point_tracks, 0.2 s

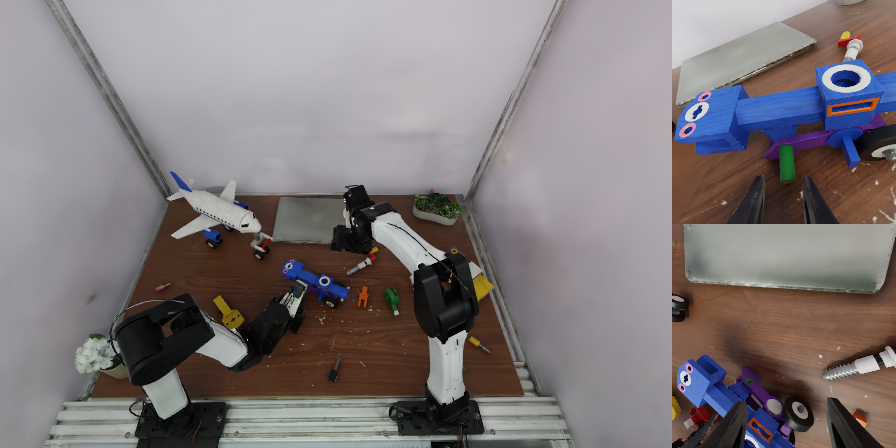R 19 70 937, -36 36 86, 93 14 33, 57. L -108 211 918, 35 -41 84, 86 49 -12, 29. Camera 896, 1 -63 -78
0: (360.0, 234.0, 0.834)
1: (330.3, 246.2, 0.924)
2: (354.5, 249.3, 0.950)
10: (277.3, 325.6, 0.817)
11: (305.8, 301.9, 0.915)
12: (291.4, 293.0, 0.921)

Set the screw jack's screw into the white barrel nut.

0: (364.8, 231.3, 0.854)
1: (340.8, 244.0, 0.956)
2: (365.1, 251.9, 0.962)
10: (277.3, 325.5, 0.817)
11: (305.7, 301.8, 0.915)
12: (291.3, 292.9, 0.921)
